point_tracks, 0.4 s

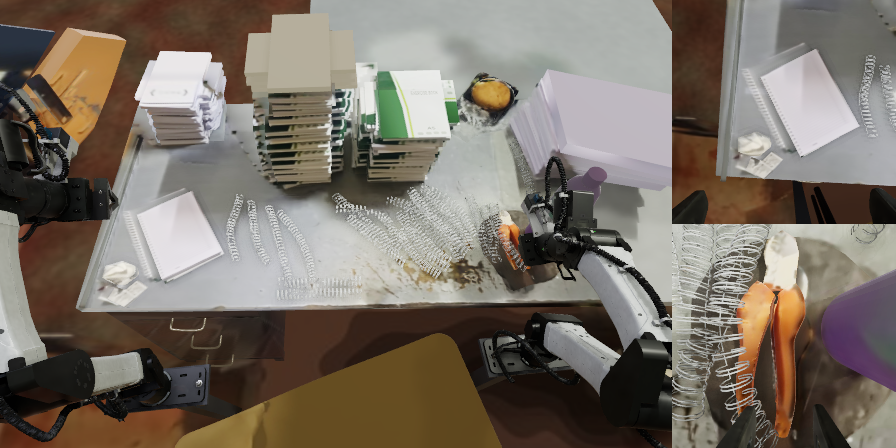R 439 53 925, 4 7 100, 98 -20 -2, 34. L -442 -37 719, -2 0 100, 100 -6 2, 94. Camera 911, -1 -48 -88
0: (556.0, 246.3, 0.805)
1: (517.7, 249.7, 0.925)
2: (541.2, 244.9, 0.924)
10: (37.2, 198.7, 0.599)
11: (118.1, 201.4, 0.720)
12: (52.6, 204.9, 0.717)

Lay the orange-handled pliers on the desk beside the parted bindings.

0: (556.0, 246.0, 0.806)
1: (517.4, 249.0, 0.926)
2: (540.8, 244.0, 0.926)
